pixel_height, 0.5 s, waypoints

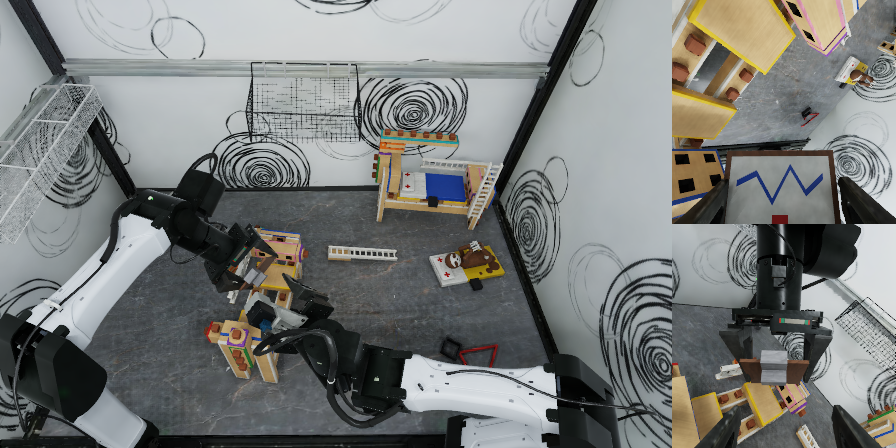R -93 599 337, -59 12 80, 61 -57 54, 61. L -144 651 421, 64 77 4, 62 -54 57, 76. Camera 897, 1 77 64, 100 -1 0

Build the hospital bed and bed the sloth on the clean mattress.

R274294301500498502501 L257265254504499500458
